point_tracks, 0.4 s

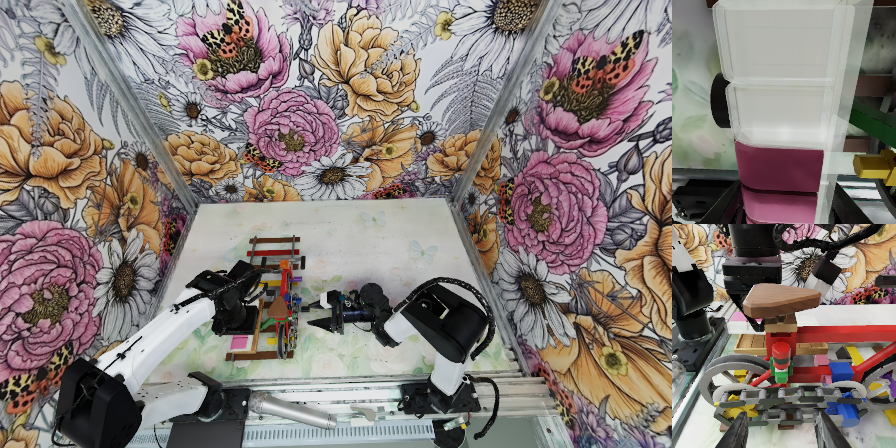R -68 255 772, -99 8 8, -2 -77 64, 45. L -259 296 761, -2 66 75, 100 0 2, 53. Camera 885, 0 -63 -77
0: (354.5, 311.9, 0.763)
1: (311.6, 326.0, 0.752)
2: (312.5, 303.5, 0.793)
10: (231.3, 312.2, 0.671)
11: (256.0, 330.2, 0.761)
12: (229.6, 330.3, 0.760)

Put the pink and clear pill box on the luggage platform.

0: (354.5, 311.9, 0.763)
1: (311.6, 326.1, 0.751)
2: (312.5, 303.4, 0.793)
10: (230.9, 314.4, 0.668)
11: (248.9, 329.2, 0.763)
12: (237.3, 329.8, 0.762)
